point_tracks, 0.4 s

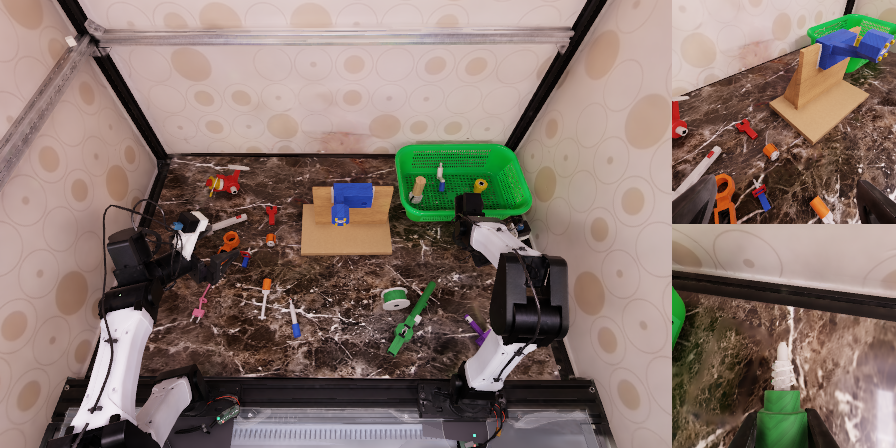R 422 72 954, 66 25 71, 18 87 -46, 27. L -260 41 789, 62 -40 68, 75 56 -36, 90. Camera 912, 0 -53 -85
0: (475.9, 241.5, 0.868)
1: (489.3, 243.1, 0.965)
2: (495.9, 258.9, 0.943)
10: (168.8, 268.0, 0.708)
11: (235.4, 256.7, 0.769)
12: (204.3, 228.4, 0.809)

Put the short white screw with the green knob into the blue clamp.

0: (463.3, 246.6, 0.836)
1: (469.8, 244.5, 0.943)
2: (473.7, 251.2, 0.936)
10: (168.9, 268.1, 0.708)
11: (235.4, 256.7, 0.769)
12: (204.5, 228.5, 0.809)
